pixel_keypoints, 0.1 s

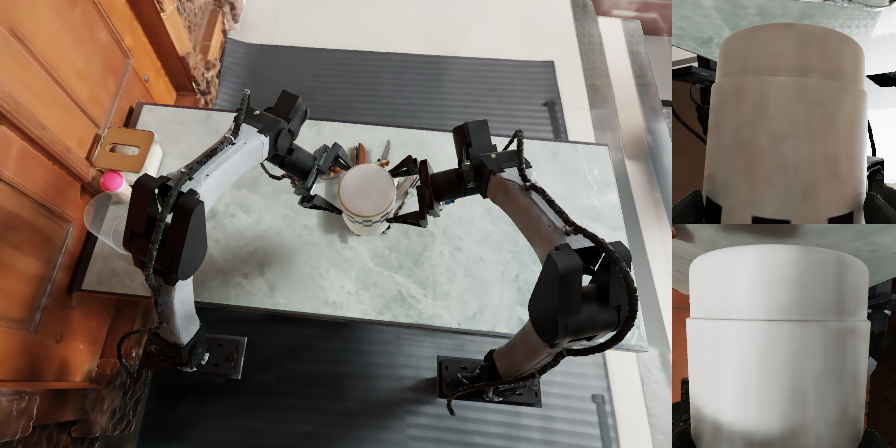R 107 -52 794, -90 18 39, 8 96 -28, 90. L 19 -66 802, 83 47 31, 40 -88 26, 88. Camera 897, 1 -37 -93

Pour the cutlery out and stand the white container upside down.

R609437490543422480551497485 L462402478525417467504483471
